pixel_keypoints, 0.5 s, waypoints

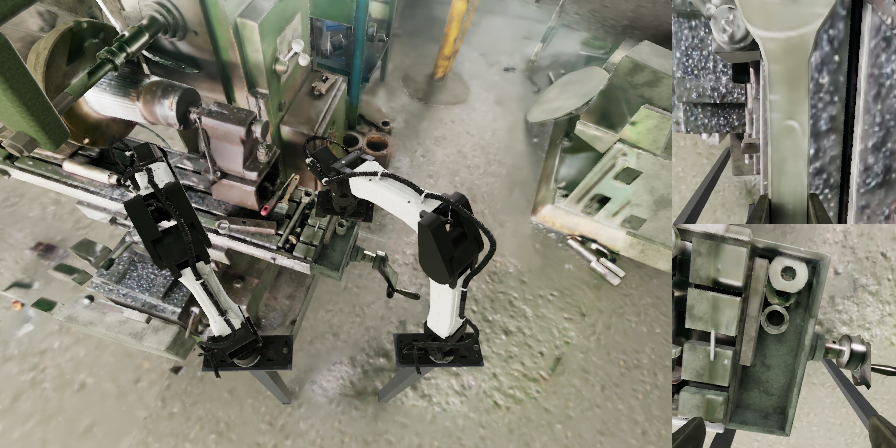R 24 -23 938, 3 30 95, 99 11 -7, 94. L -457 -36 995, -29 32 90, 30 -86 40, 22. Camera 901, 3 -53 -85

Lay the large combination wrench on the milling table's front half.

R476467562461486557500498551 L310431551320452542316461551
